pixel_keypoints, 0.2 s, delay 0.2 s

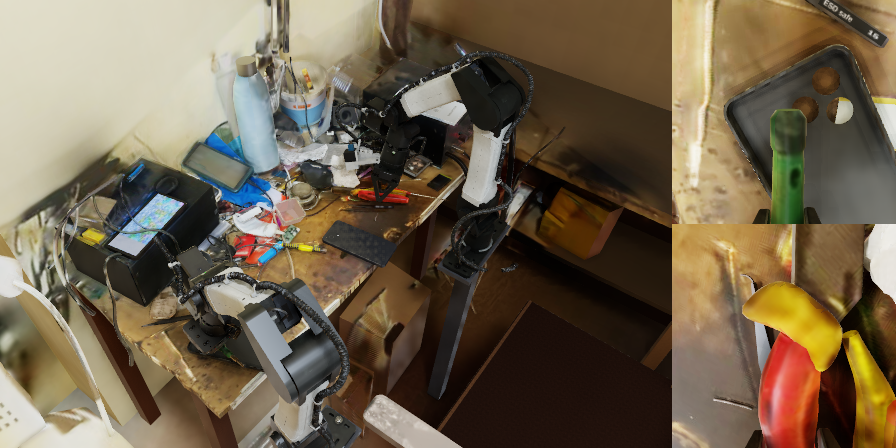R 110 -72 1438, -23 82 53, 25 -48 84, 26. L -233 222 1130, -20 52 83, 68 -54 50, 16. Camera 1040, 0 -68 -74

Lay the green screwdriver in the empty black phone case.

R558376527542446496542446483 L396625513388660502383673506
